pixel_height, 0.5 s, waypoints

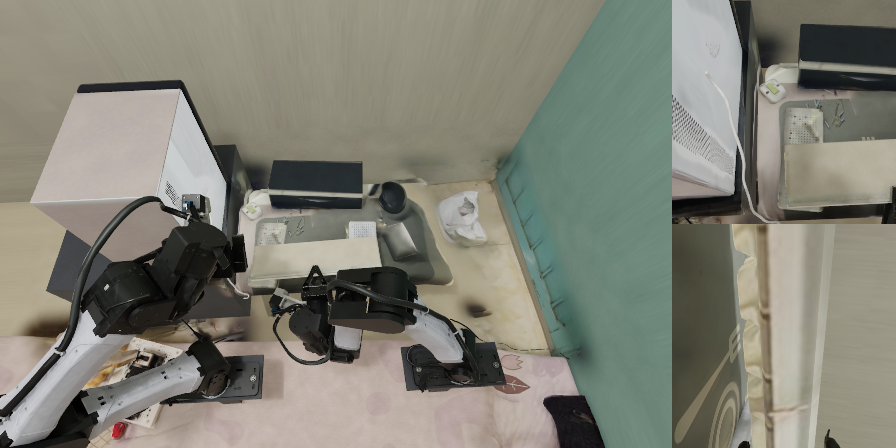R -66 846 423, -5 8 100, -4 -100 7, 30. L -238 588 365, -1 57 82, 100 -1 2, 91. Camera 902, -2 83 56, 100 2 0

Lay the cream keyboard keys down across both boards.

R315276046501501504470 L216241314500500500501
